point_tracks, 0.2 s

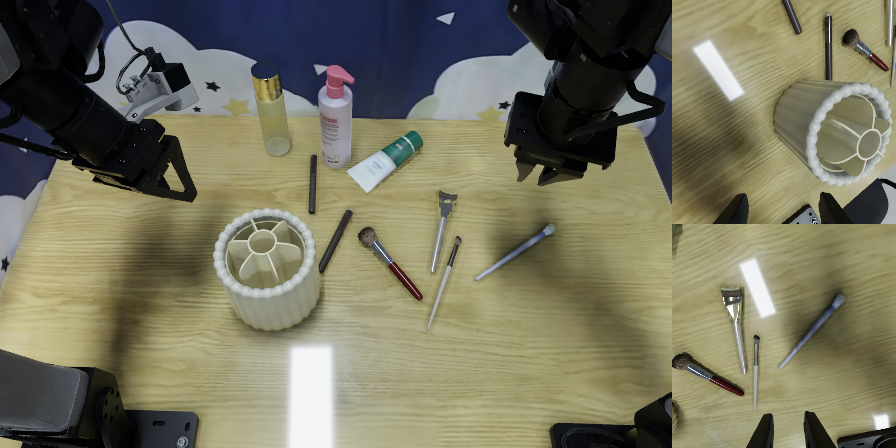R 231 -60 552, 3 44 90, 95 27 -16, 21. L -189 -41 549, 44 47 76, 81 17 -57, 47. Camera 616, -1 -53 -85
0: (577.6, 104.4, 0.444)
1: (515.8, 168.4, 0.555)
2: (552.0, 177.3, 0.548)
10: (85.4, 123.1, 0.457)
11: (191.0, 192.4, 0.530)
12: (155.8, 185.2, 0.568)

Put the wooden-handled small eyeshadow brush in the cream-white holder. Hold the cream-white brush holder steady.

0: (544.2, 123.4, 0.469)
1: (491.6, 185.1, 0.578)
2: (525.7, 195.4, 0.570)
10: (108.3, 130.8, 0.474)
11: (209.6, 201.3, 0.534)
12: (180.3, 193.8, 0.578)
